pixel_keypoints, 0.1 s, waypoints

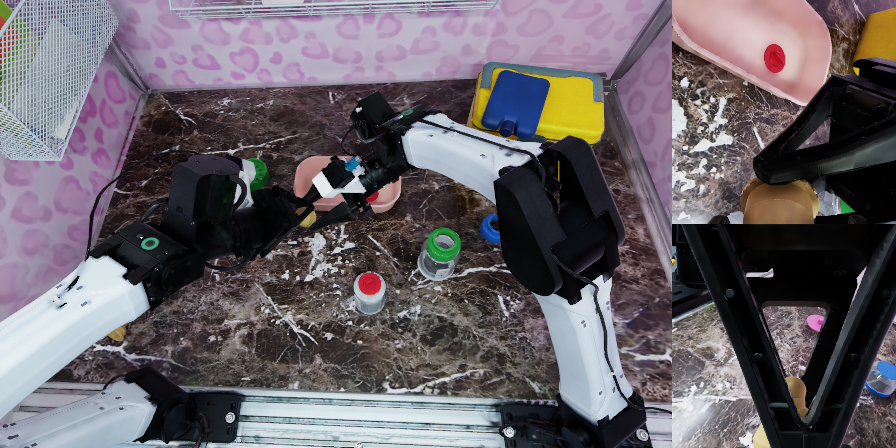R -41 -15 633, -83 55 8, -52 -83 21, 36. L -61 -12 609, 61 -18 77, 61 -52 -60, 51. Camera 699, -8 -46 -88

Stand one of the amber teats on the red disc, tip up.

R537423499483505501467467499 L401514511476472508449511512
